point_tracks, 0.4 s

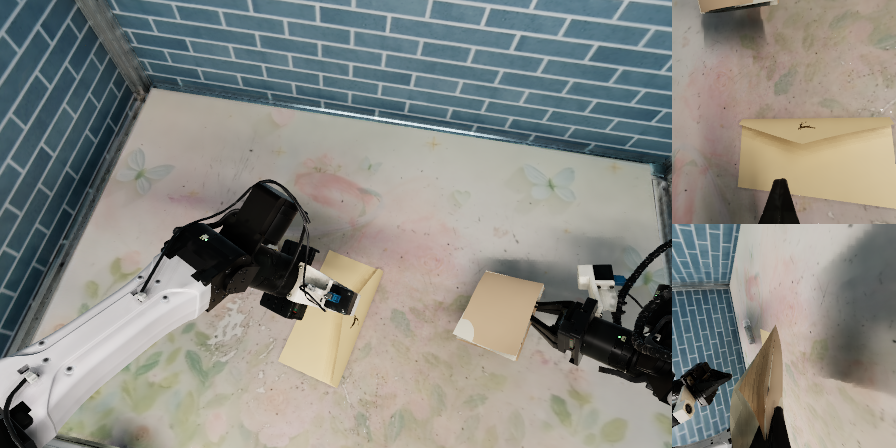R 294 131 666, -72 -29 63, 37 60 70, 1. L -15 104 661, 62 34 71, -36 92 -13, 0. Camera 763, 0 -42 -91
0: (613.3, 345.3, 0.590)
1: (525.6, 305.7, 0.658)
2: (526.5, 311.9, 0.673)
10: (269.3, 270.8, 0.576)
11: (323.9, 297.6, 0.659)
12: (328.7, 285.3, 0.662)

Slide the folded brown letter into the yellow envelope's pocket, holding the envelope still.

0: (610.2, 349.5, 0.589)
1: (521.4, 311.0, 0.653)
2: (521.6, 317.1, 0.667)
10: (271.1, 267.9, 0.593)
11: (317.6, 303.3, 0.675)
12: (321.9, 291.3, 0.682)
